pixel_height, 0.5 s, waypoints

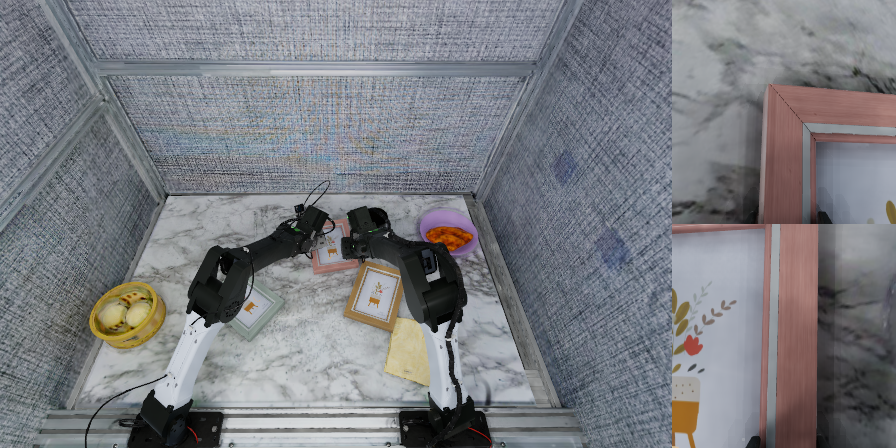R 49 868 613, -21 85 49, 97 14 19, 26. L -81 870 654, 4 78 62, 96 -21 20, 26. Camera 890, 0 77 64, 100 0 0

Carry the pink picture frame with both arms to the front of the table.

R352238090495500500493 L311230083494501502494
